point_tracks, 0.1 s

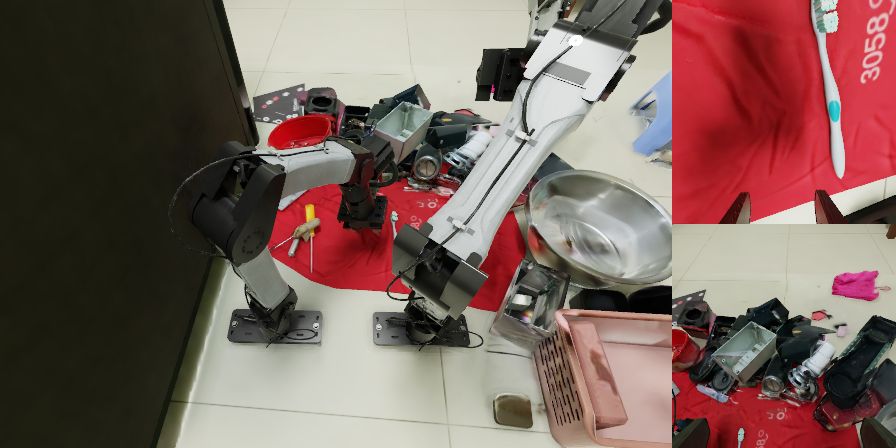R 275 -235 532, 4 -42 91, 100 2 -3, 92. L 79 15 790, 27 56 79, 94 3 -34, 40. Camera 730, -2 -59 -81
0: (552.2, 77.1, 0.424)
1: (474.8, 74.8, 0.534)
2: (547.1, 75.0, 0.530)
10: (358.6, 198.7, 0.696)
11: (382.4, 230.7, 0.780)
12: (357.3, 229.9, 0.801)

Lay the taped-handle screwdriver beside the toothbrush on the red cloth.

0: (552.3, 77.0, 0.424)
1: (474.8, 74.7, 0.534)
2: (547.0, 75.1, 0.531)
10: (348.0, 185.7, 0.683)
11: (372.3, 220.1, 0.768)
12: (348.1, 215.0, 0.793)
